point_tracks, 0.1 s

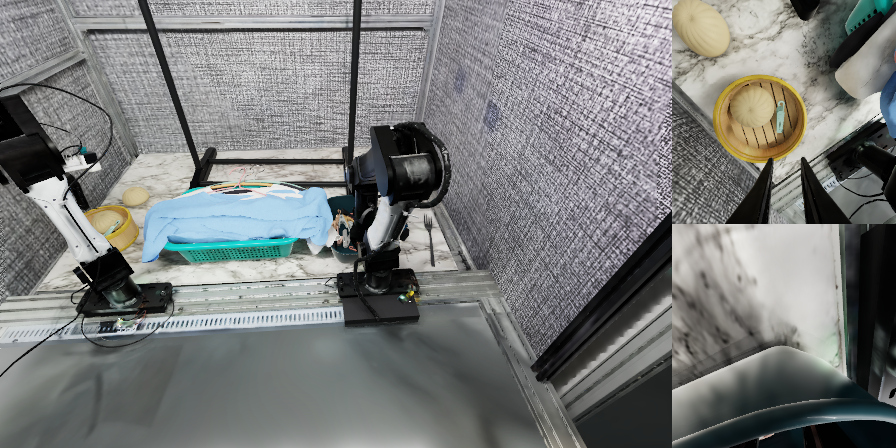R 79 72 903, 1 83 56, -25 55 -80, 35. L -663 -51 827, 24 62 74, 86 22 -46, 26. Camera 669, 0 -75 -66
0: (365.8, 213.5, 0.835)
1: (365.6, 243.6, 0.925)
2: (362.2, 255.5, 0.881)
10: (36.8, 169.4, 0.738)
11: (84.5, 206.0, 0.817)
12: (75.8, 202.5, 0.838)

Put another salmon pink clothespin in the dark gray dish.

0: (365.7, 213.4, 0.834)
1: (366.0, 243.6, 0.924)
2: (362.5, 255.6, 0.879)
10: (36.8, 169.4, 0.738)
11: (84.5, 206.0, 0.816)
12: (75.8, 202.5, 0.838)
